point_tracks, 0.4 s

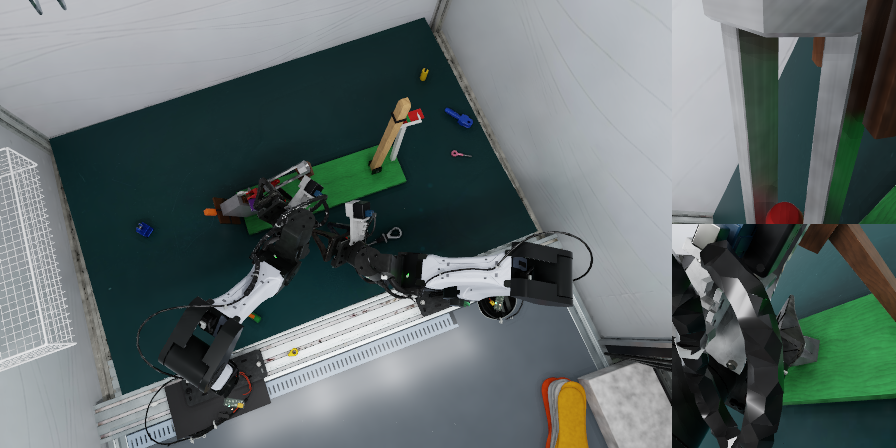R -28 14 973, -74 -51 44, 61 -24 75, 56. L -155 -85 1008, -37 -79 49, 48 29 83, 63. Camera 1093, 0 -25 -97
0: (363.9, 258.1, 0.921)
1: (312.9, 234.3, 0.945)
2: (333.8, 225.9, 1.002)
10: (286.9, 228.3, 0.950)
11: (281.2, 194.5, 1.043)
12: (260.0, 182.0, 0.974)

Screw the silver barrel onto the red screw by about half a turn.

0: (363.9, 258.1, 0.921)
1: (312.9, 234.3, 0.945)
2: (333.9, 225.9, 1.002)
10: (287.1, 228.2, 0.949)
11: (281.6, 194.1, 1.042)
12: (260.1, 181.6, 0.972)
